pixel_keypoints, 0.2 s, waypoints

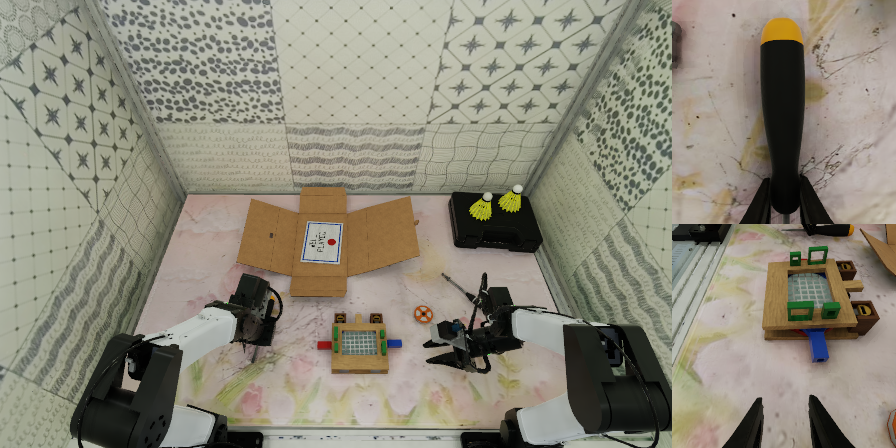R 216 297 819, -85 35 40, -1 -76 65, 32. L -190 274 900, 5 38 92, 99 11 -10, 20. Camera 882, 0 -64 -77

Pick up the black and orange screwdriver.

R646675500595711497591673503 L411653496428662498421661495
